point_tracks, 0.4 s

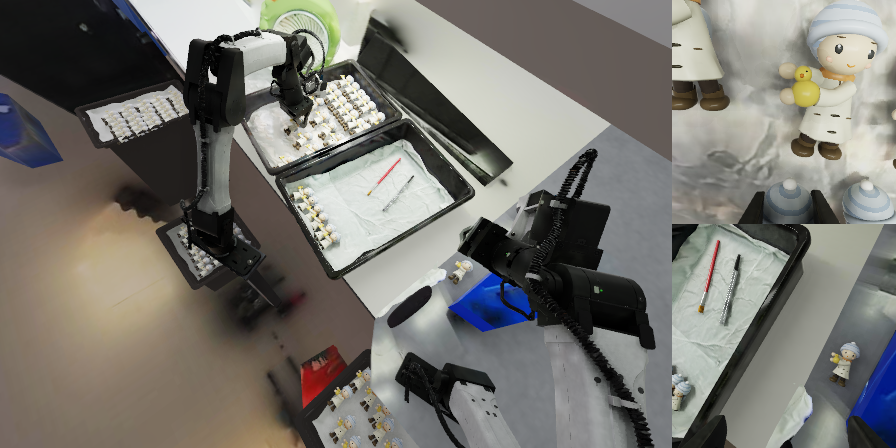R 270 36 536, 2 -17 99, 86 51 7, 70. L -110 -317 897, 11 43 90, 67 63 -39, 26. Camera 721, 0 -45 -90
0: (521.1, 262.9, 0.418)
1: (461.5, 231.2, 0.533)
2: (501.2, 255.8, 0.539)
10: (291.0, 89.2, 0.789)
11: (305.4, 125.6, 0.888)
12: (296.2, 118.3, 0.906)

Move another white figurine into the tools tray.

0: (521.0, 263.1, 0.418)
1: (461.3, 231.4, 0.533)
2: (501.1, 256.0, 0.539)
10: (292.0, 90.1, 0.792)
11: (305.5, 125.7, 0.891)
12: (298.6, 120.3, 0.905)
